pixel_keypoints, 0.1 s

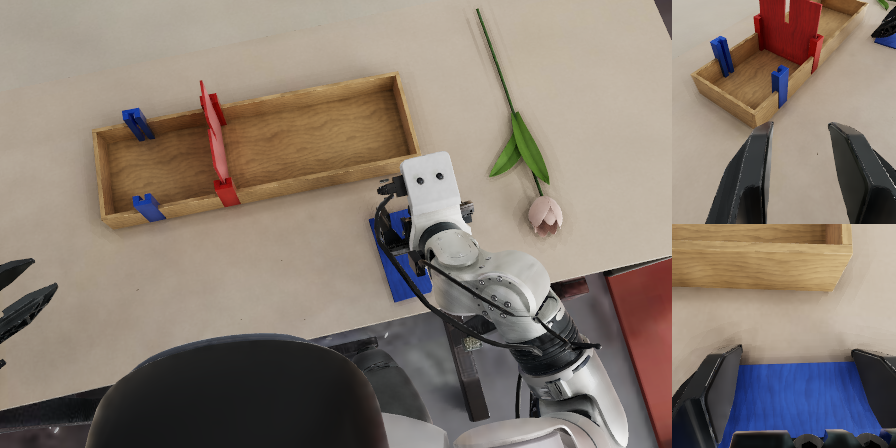R 88 -22 706, -17 -38 91, 97 -25 8, 66. L -288 53 567, 63 -54 56, 74 64 -20, 31. Camera 682, 0 -29 -96

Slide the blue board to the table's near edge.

R613573496549517501616498498 L106708500220611499182554501
